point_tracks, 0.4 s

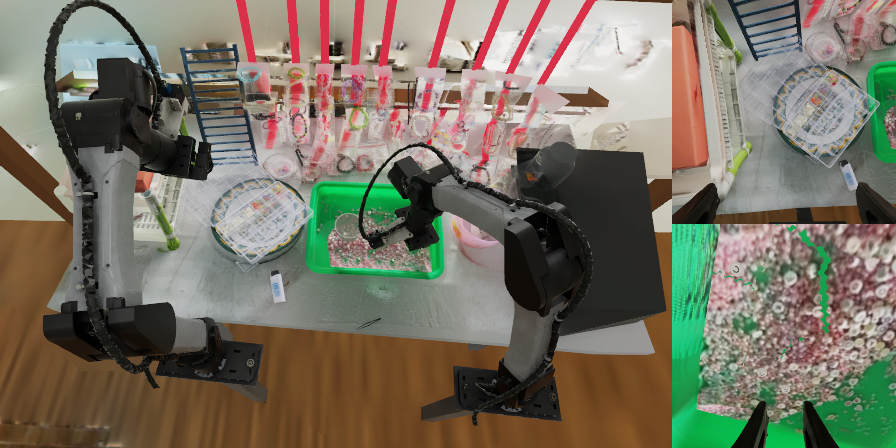R 176 44 935, -2 49 87, -33 -83 45, 26. L -276 -109 705, 2 3 100, 99 13 -3, 93. Camera 871, 2 -48 -87
0: (420.2, 217.1, 0.830)
1: (413.9, 250.7, 0.925)
2: (405.8, 234.2, 0.946)
10: (149.1, 148.3, 0.585)
11: (213.5, 167.0, 0.704)
12: (151.8, 159.4, 0.707)

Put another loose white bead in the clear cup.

0: (419.8, 219.5, 0.843)
1: (413.8, 252.8, 0.937)
2: (405.6, 236.2, 0.958)
